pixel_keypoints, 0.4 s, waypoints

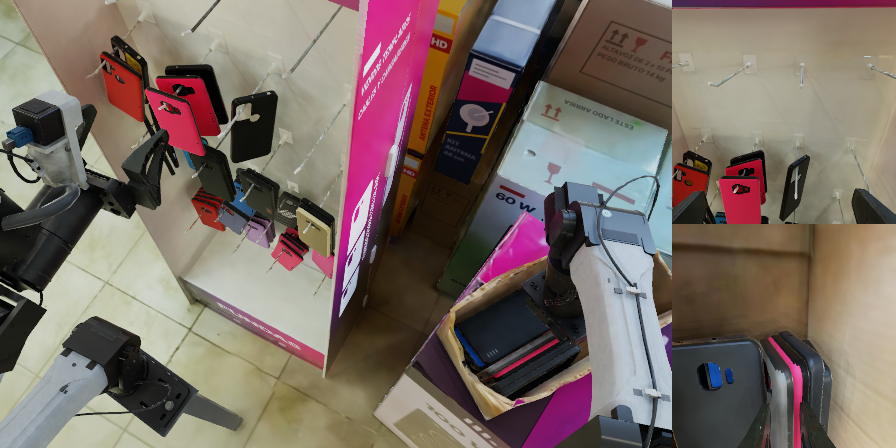R 322 151 723, 25 59 77, 43 64 -64, 21. L -237 -108 560, 37 -83 42, 93 34 -16, 92. Camera 809, 0 -44 -90

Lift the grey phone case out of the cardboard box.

R728596516711646510729674513 L226488500334380500248334500
